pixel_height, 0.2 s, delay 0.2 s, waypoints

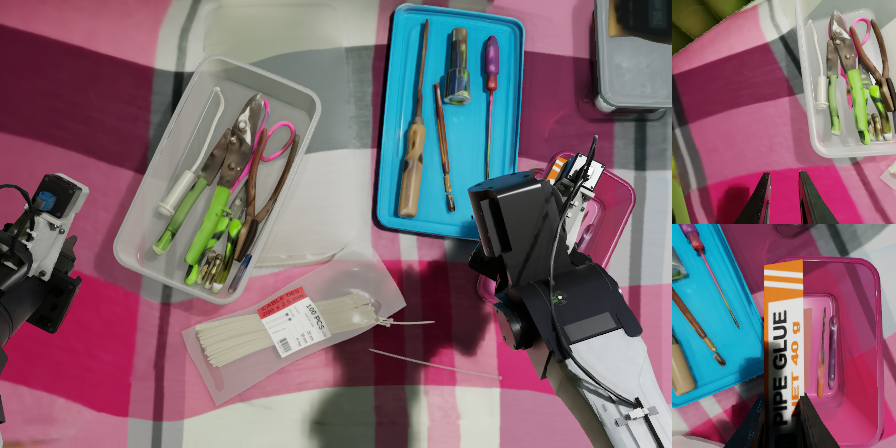R 209 752 95, 25 90 36, 87 -5 -49, 26. L -282 700 89, 10 82 57, 86 21 -46, 23. Camera 861, 0 99 15, 100 0 0

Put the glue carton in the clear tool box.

R419216134510495508490 L059240161499500501499
